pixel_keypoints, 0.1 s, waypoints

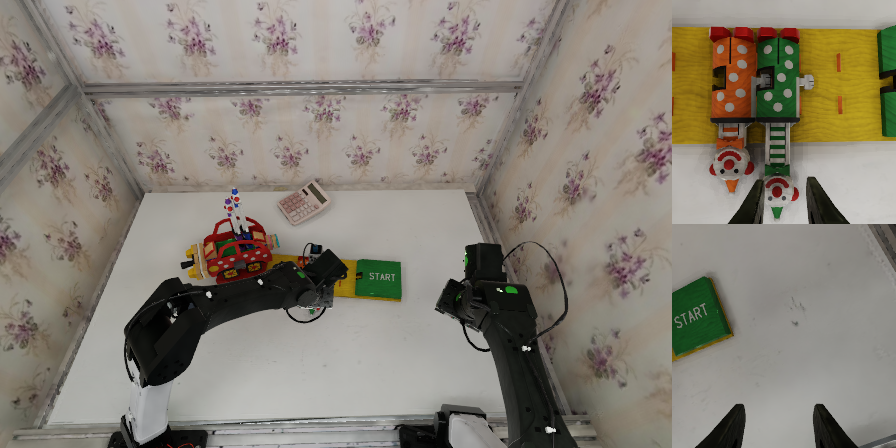R 261 182 786, 4 27 96, 87 46 -16, 50. L -53 179 922, 7 20 98, 99 7 -8, 30. Camera 878, 1 -65 -76

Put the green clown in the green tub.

R636620499602611500634636500 L473600514486601514470598512
